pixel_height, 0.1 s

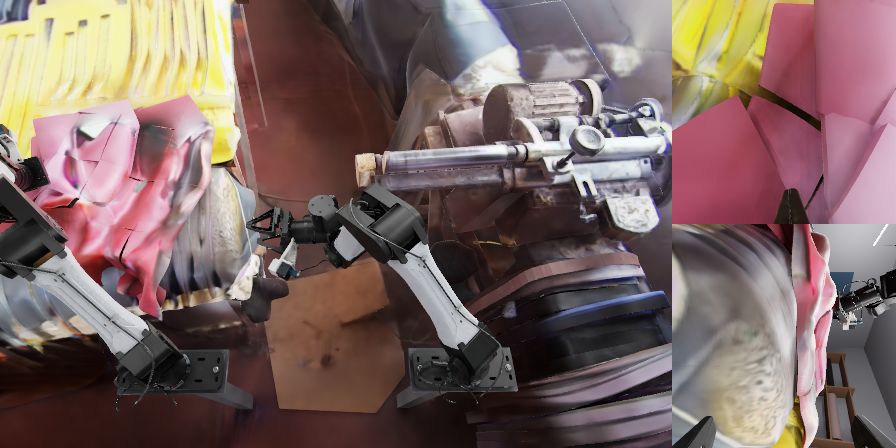R -182 891 435, -99 13 3, -13 -99 2, 84. L -707 827 548, -28 81 52, 91 5 41, 0. Camera 887, 1 89 46, 100 -1 0

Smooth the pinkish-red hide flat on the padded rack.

R257233000500500500500 L068176046500506493500
